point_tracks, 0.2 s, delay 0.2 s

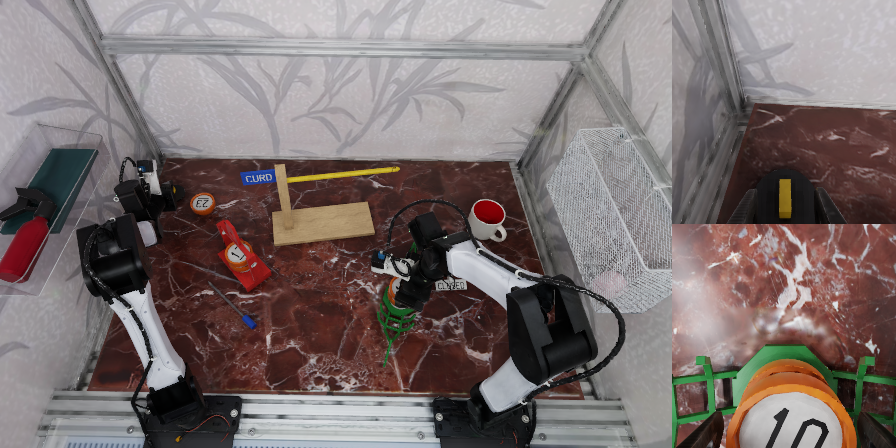R 163 156 968, -29 46 84, 33 -78 54, 86. L -481 -109 1120, -6 -59 81, 100 -5 4, 35. Camera 945, 1 -57 -82
0: (427.5, 270.8, 0.867)
1: (398.0, 308.2, 0.939)
2: (408.4, 270.3, 0.996)
10: (150.3, 208.8, 1.023)
11: (173.8, 184.5, 1.121)
12: (153.7, 185.3, 1.119)

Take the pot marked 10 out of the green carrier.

0: (427.6, 271.3, 0.867)
1: (398.3, 308.2, 0.940)
2: (408.4, 271.4, 0.996)
10: (150.3, 208.8, 1.023)
11: (174.0, 184.5, 1.121)
12: (153.5, 185.3, 1.119)
